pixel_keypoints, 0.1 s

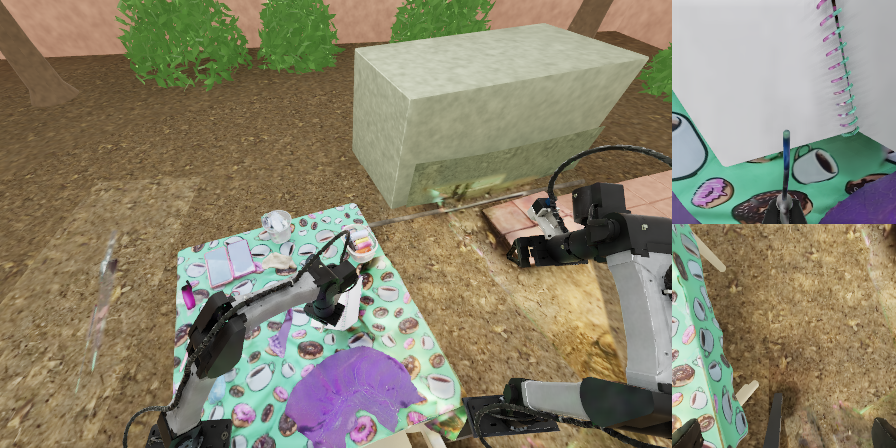R 460 73 658, -1 24 97, 100 -6 3, 93. L -31 288 830, 1 67 74, 89 34 -32, 7. Camera 875, -2 -66 -75

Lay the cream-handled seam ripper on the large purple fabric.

R735534500 L487616501492646502486642498
